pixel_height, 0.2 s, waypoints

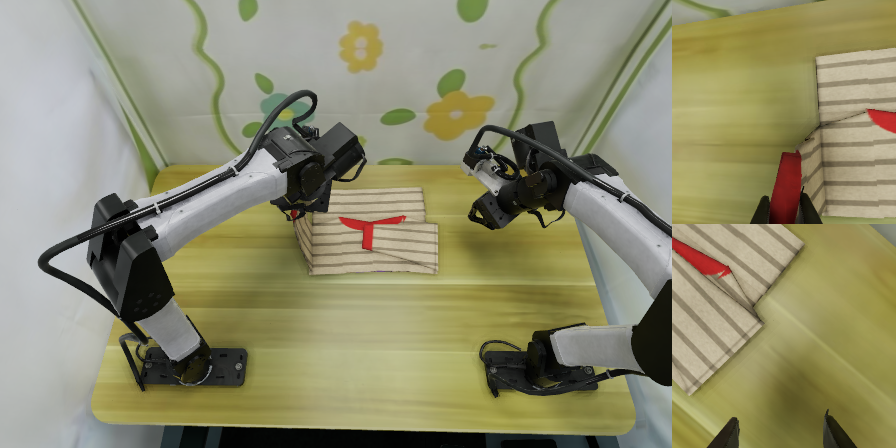R 274 706 444, -27 90 34, 78 -1 63, 44. L -89 659 451, -18 87 47, 97 22 -5, 14. Camera 837, -2 86 51, 100 2 0

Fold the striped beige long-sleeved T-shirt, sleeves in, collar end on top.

R483210134501492503501 L303189192505499500486
